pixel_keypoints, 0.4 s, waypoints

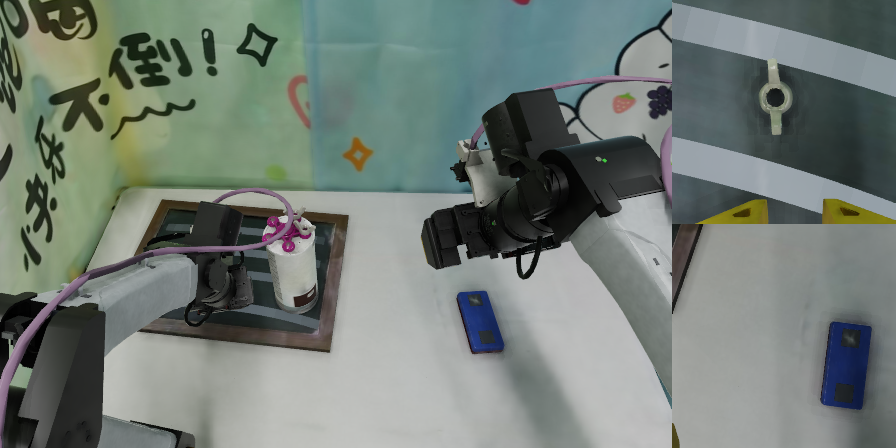R 176 22 592, -9 24 97, 97 -18 14, 90. L -184 120 789, -5 27 96, 98 -15 9, 21. Camera 726, -1 -65 -76

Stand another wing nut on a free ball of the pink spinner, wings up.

R682491501599537501675514500 L378583502399592503378597502
